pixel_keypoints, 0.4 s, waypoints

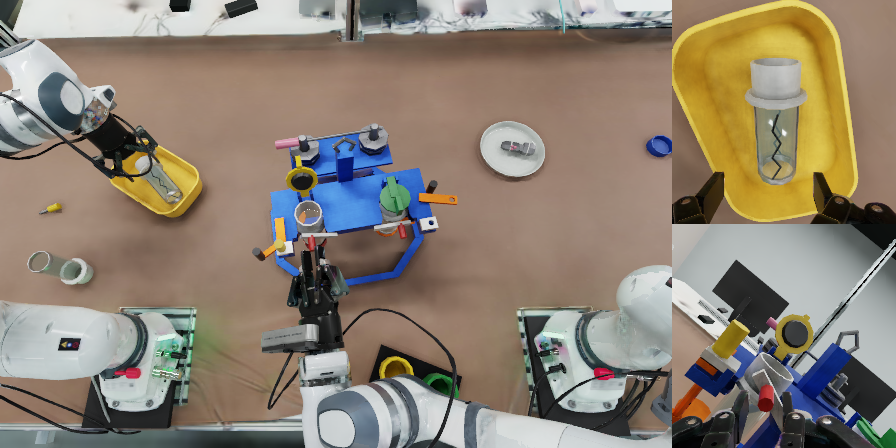R -41 58 668, -12 -94 33, 75 -30 -58, 29. L -498 -142 922, 18 48 86, 73 -65 21, 72. Camera 934, -2 -33 -94

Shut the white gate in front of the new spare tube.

R485650499468559505490548501 L277372500324404499297434501
